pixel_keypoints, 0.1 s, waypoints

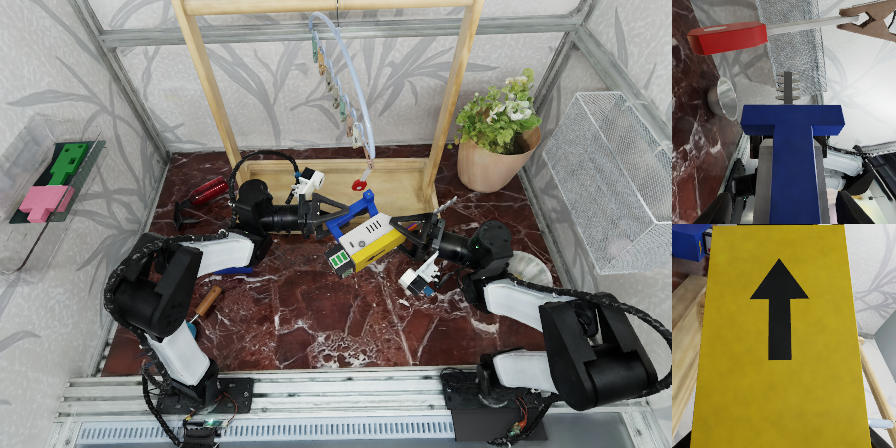R 120 12 756, -94 -30 15, -3 -37 -93, 73. L 14 -16 779, 100 -3 -3, -3 -37 -93, 60. Camera 867, -3 -56 -83

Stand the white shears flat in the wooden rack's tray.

R615535500557515476560502527 L456490496512476499512496492
